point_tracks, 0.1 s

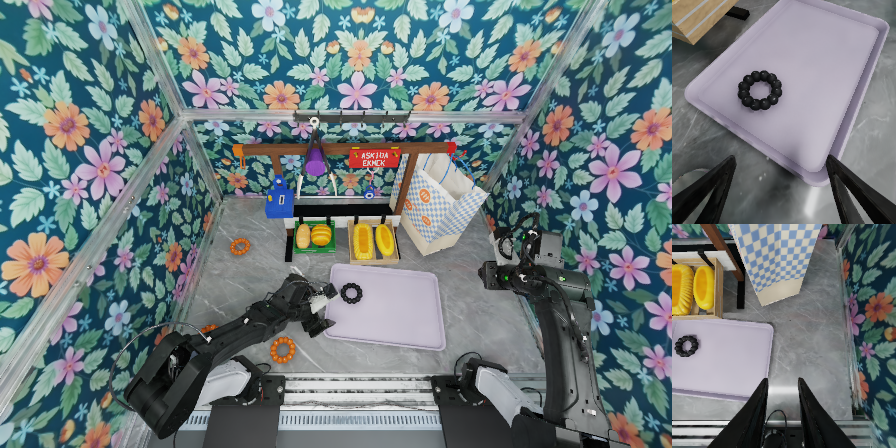R 400 129 730, -1 8 100, 100 1 1, 33. L -32 267 857, 63 22 74, 42 71 -57, 89. Camera 901, 1 -63 -78
0: (518.4, 278.0, 0.610)
1: (477.9, 272.8, 0.730)
2: (497.9, 272.9, 0.730)
10: (296.9, 311.1, 0.768)
11: (332.8, 326.6, 0.826)
12: (318.7, 295.4, 0.888)

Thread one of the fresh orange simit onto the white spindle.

0: (518.4, 278.0, 0.610)
1: (478.0, 272.8, 0.729)
2: (497.7, 272.9, 0.730)
10: (289.5, 315.2, 0.736)
11: (321.5, 337.2, 0.797)
12: (311.8, 301.8, 0.859)
